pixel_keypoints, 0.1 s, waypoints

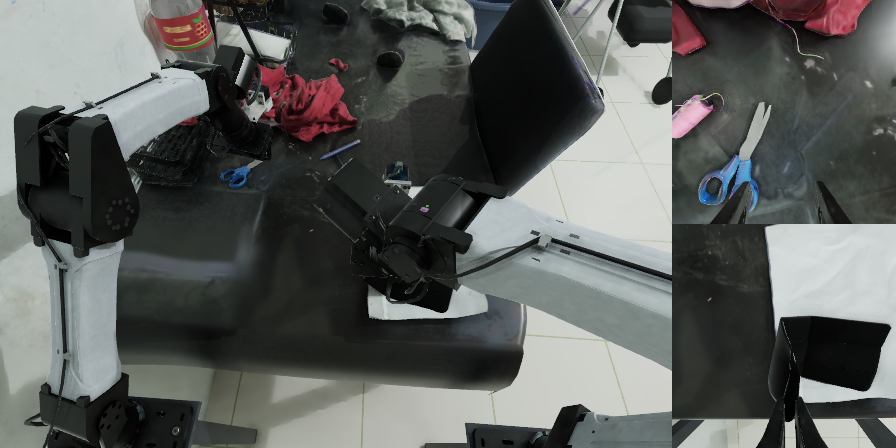R 74 45 523, 3 11 99, 100 9 -4, 9. L -170 -152 753, 14 25 96, 95 26 -20, 45. Camera 615, -3 -53 -84

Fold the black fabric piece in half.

R632554512583555502595559509 L400354500437402499408391501
